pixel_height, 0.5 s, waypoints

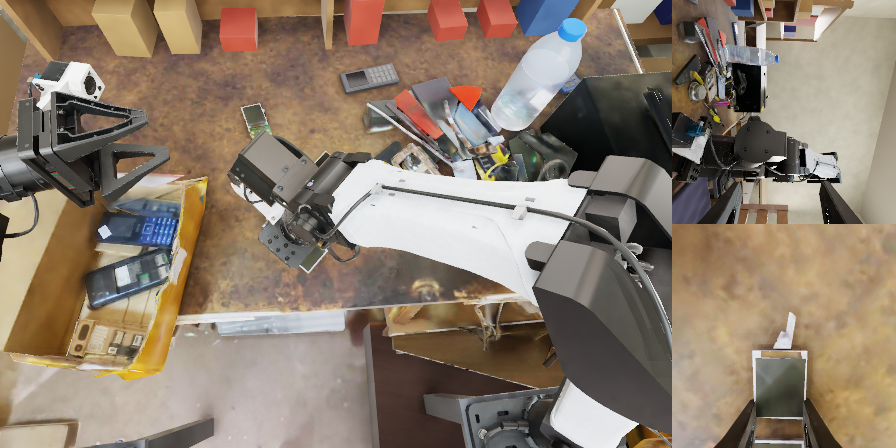R -44 575 209, -23 95 19, 62 -1 78, 33. L -176 353 227, 96 0 28, 0 -100 3, 57. Camera 590, 4 93 37, 100 -4 0

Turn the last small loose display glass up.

R289233015501500501499 L146139237501499501501
